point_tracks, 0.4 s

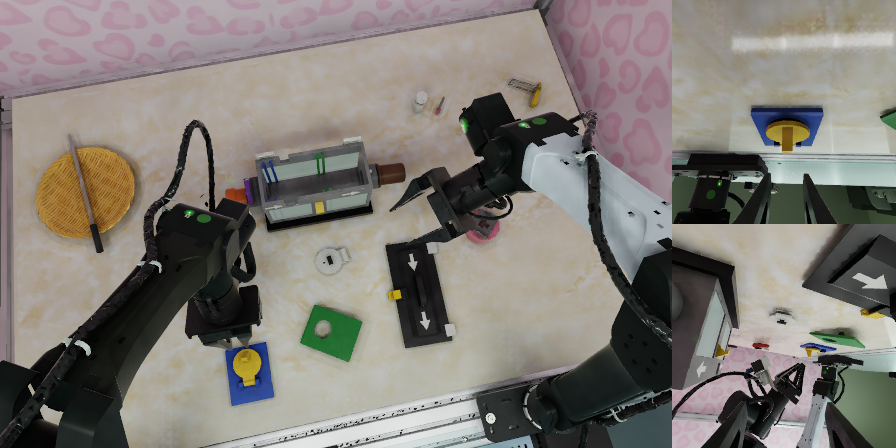R 109 0 674, -73 43 53, 45 89 -10, 55. L -153 183 669, 8 72 69, 98 -17 6, 22. Camera 767, 0 -28 -96
0: (474.8, 187.5, 0.610)
1: (394.5, 202.7, 0.678)
2: (417.0, 245.3, 0.670)
10: (216.3, 294.7, 0.586)
11: (251.2, 338.8, 0.670)
12: (223.9, 344.0, 0.668)

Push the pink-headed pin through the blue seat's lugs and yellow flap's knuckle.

0: (473.4, 179.2, 0.603)
1: (401.3, 203.5, 0.680)
2: (414.4, 227.1, 0.677)
10: (216.3, 294.6, 0.586)
11: (251.3, 338.7, 0.670)
12: (223.8, 343.9, 0.668)
